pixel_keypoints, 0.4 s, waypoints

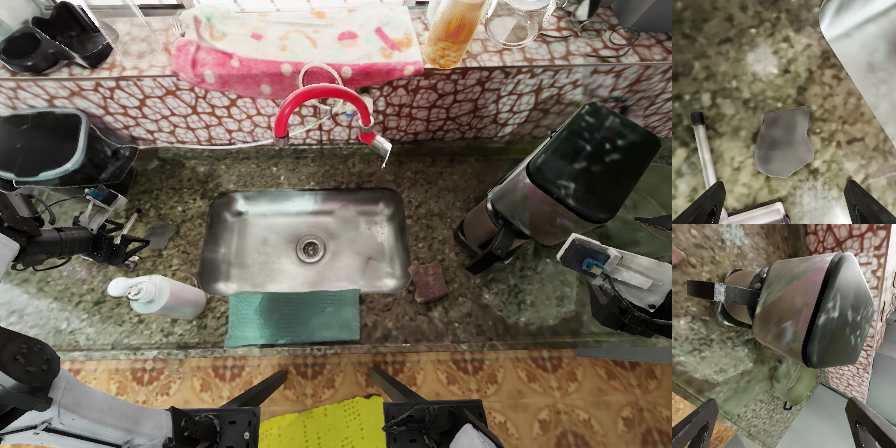R 370 42 346, 19 -32 93, 28 -89 -37, 95. L -488 26 634, 27 -6 96, 87 44 -21, 87. Camera 679, 1 -39 -92

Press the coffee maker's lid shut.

R879629495760592497823479485 L234523497312530496279497497
